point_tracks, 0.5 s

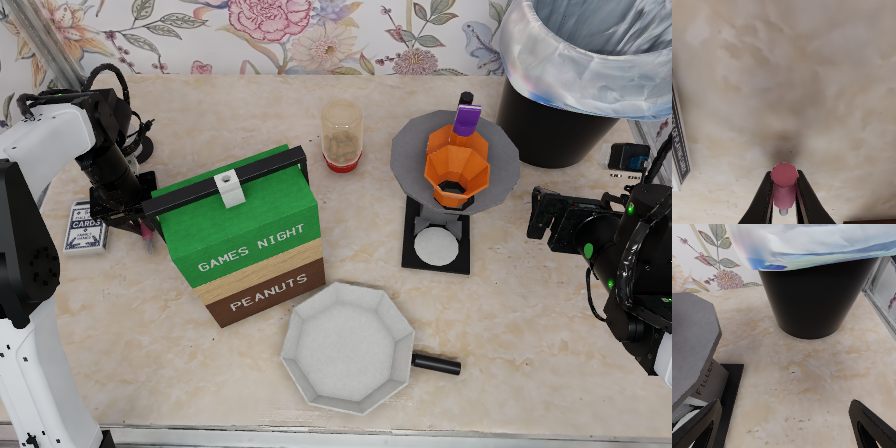R 325 -34 653, 4 -54 84, 99 11 2, 95. L -322 3 799, 5 58 81, 95 -28 14, 17. Camera 710, -2 -51 -86
0: (611.6, 250.7, 0.552)
1: (531.6, 194.4, 0.652)
2: (613.7, 203.8, 0.654)
10: (114.1, 179.2, 0.702)
11: (155.8, 222.8, 0.802)
12: (133.5, 229.1, 0.797)

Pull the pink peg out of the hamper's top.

0: (611.6, 250.7, 0.552)
1: (531.7, 194.3, 0.651)
2: (613.8, 203.7, 0.654)
10: (116.1, 185.1, 0.707)
11: (155.2, 231.3, 0.803)
12: (136.3, 236.4, 0.798)
